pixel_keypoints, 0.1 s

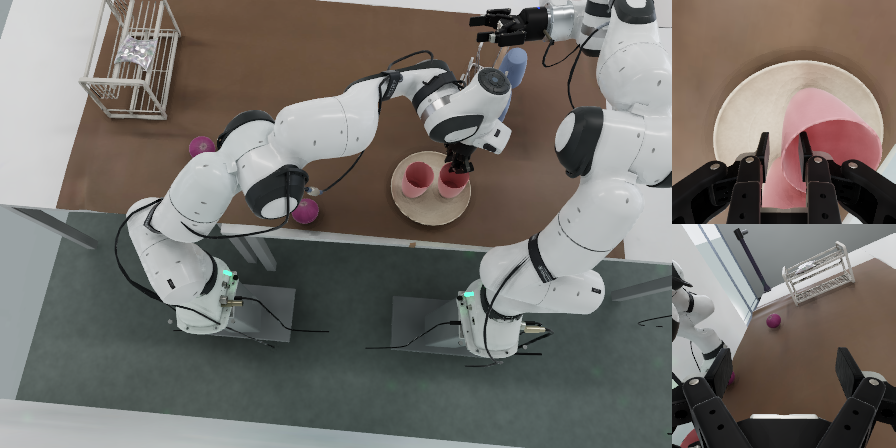R 333 -471 1083, -100 7 7, 0 -73 68, 83. L 309 -161 1198, -1 35 94, 26 91 -33, 28. Camera 1193, 1 -31 -95

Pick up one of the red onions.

R687204500641226498632197502 L629374492622430487611387499
